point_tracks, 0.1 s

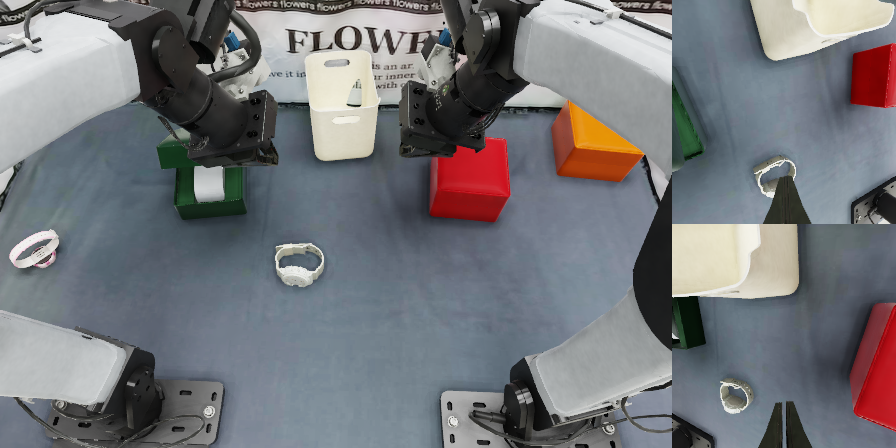R 92 -97 610, -37 29 88, 93 15 34, 5. L -81 -83 587, 44 28 86, 90 -9 -43, 1. Camera 607, -1 -51 -86
0: (464.7, 99.8, 0.504)
1: (399.4, 146.6, 0.605)
2: (416.0, 150.5, 0.614)
10: (206.1, 110.5, 0.485)
11: (278.2, 155.8, 0.583)
12: (264.1, 158.4, 0.592)

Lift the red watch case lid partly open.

0: (507.8, 103.1, 0.494)
1: (433.0, 147.3, 0.596)
2: (449.1, 151.1, 0.604)
10: (244.5, 113.8, 0.492)
11: (307.9, 158.6, 0.591)
12: (292.6, 161.2, 0.600)
